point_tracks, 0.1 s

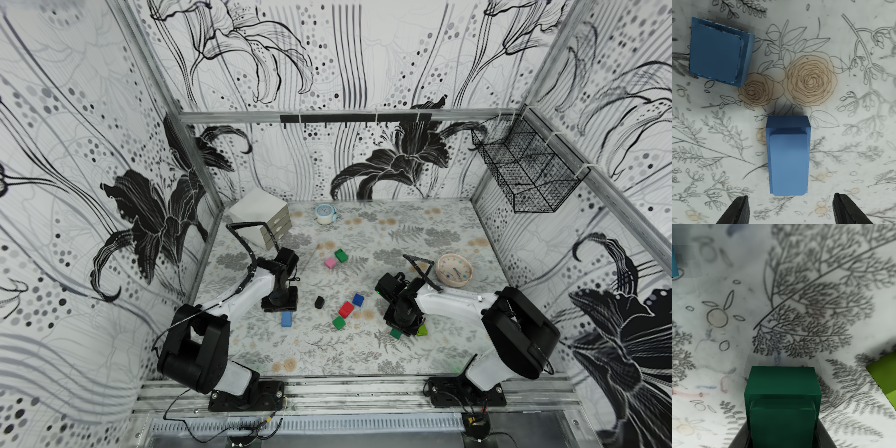R 201 332 873, 1 64 76, 85 39 -35, 31. L -164 268 865, 2 62 78, 100 -3 0, 47. Camera 906, -1 -64 -77
0: (405.4, 312.6, 0.781)
1: (391.3, 323.2, 0.882)
2: (406.1, 331.6, 0.864)
10: (277.3, 292.0, 0.771)
11: (294.9, 307.9, 0.865)
12: (274.0, 308.5, 0.865)

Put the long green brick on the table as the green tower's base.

0: (404.3, 309.1, 0.764)
1: (394.5, 323.1, 0.859)
2: (400.6, 326.1, 0.852)
10: (277.3, 292.0, 0.771)
11: (294.9, 307.9, 0.865)
12: (273.9, 308.6, 0.865)
